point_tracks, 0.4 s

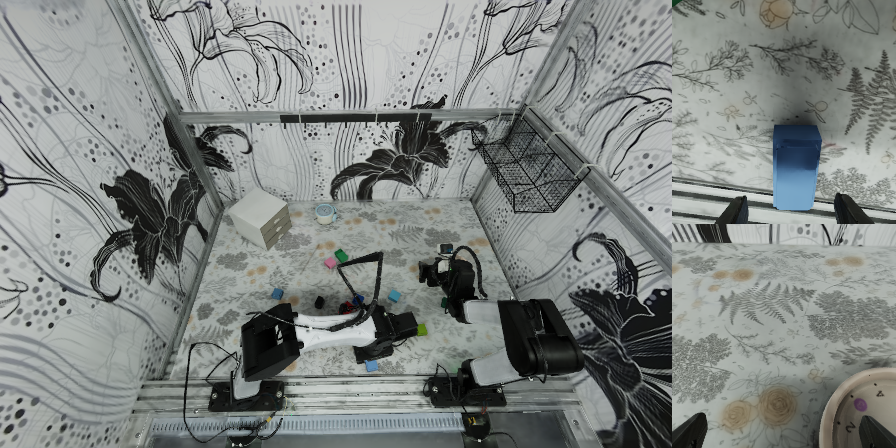R 341 140 952, -8 -37 92, 100 -4 6, 91. L 97 374 789, 2 63 77, 97 -18 13, 48. Camera 906, -1 -64 -77
0: (449.5, 283.7, 0.841)
1: (418.1, 264.8, 0.948)
2: (449.0, 263.1, 0.955)
10: (373.1, 340.4, 0.696)
11: (380.6, 350.0, 0.794)
12: (358.1, 355.8, 0.785)

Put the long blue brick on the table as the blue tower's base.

10: (373.4, 342.8, 0.705)
11: (380.8, 351.9, 0.803)
12: (358.5, 357.5, 0.794)
